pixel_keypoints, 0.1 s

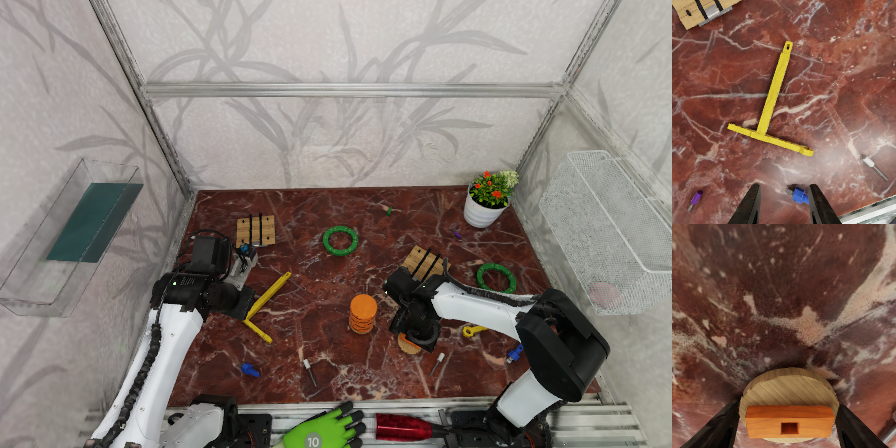R 193 296 881, 0 63 78, 87 39 -31, 66. L -206 168 769, 14 26 96, 94 26 -21, 33. Camera 885, 1 -63 -78

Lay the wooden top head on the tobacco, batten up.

R586629454568656451585667467 L384607500420618499397605501
